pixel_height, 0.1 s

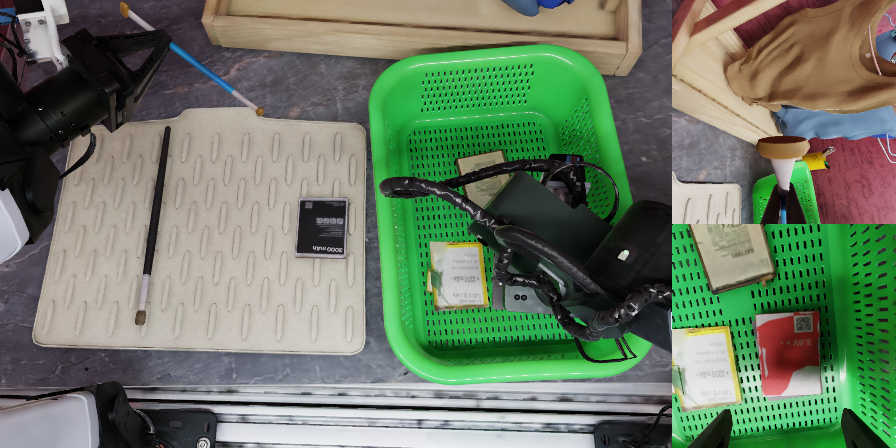R 164 629 164, 4 96 28, 100 -1 -9, 74. L -228 503 388, 65 19 73, 39 -91 -11, 5. Camera 705, -8 94 34, 100 8 0

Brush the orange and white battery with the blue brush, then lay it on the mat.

R541279071498500500499 L157044202500500500495
